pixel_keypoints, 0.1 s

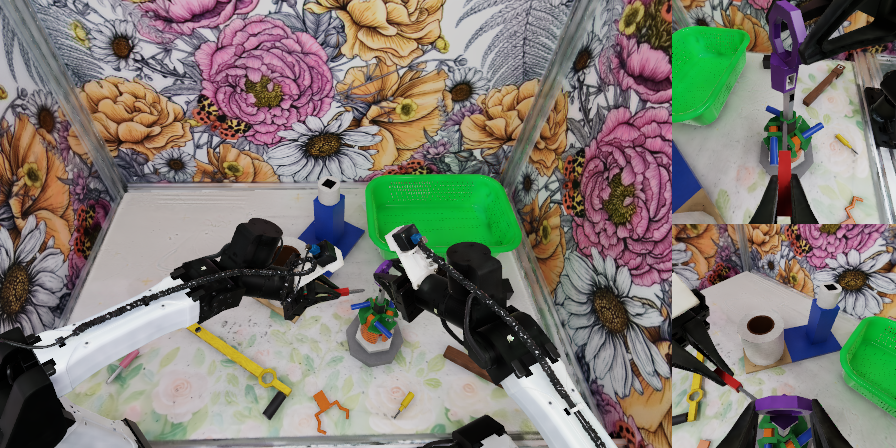R 90 82 706, -60 -25 76, 75 -51 42, 37. L -6 124 744, 85 22 49, 18 75 -64, 8. Camera 876, 0 -65 -76

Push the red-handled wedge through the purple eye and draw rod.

R605612506548578518556569496 L437587500498609503496595496
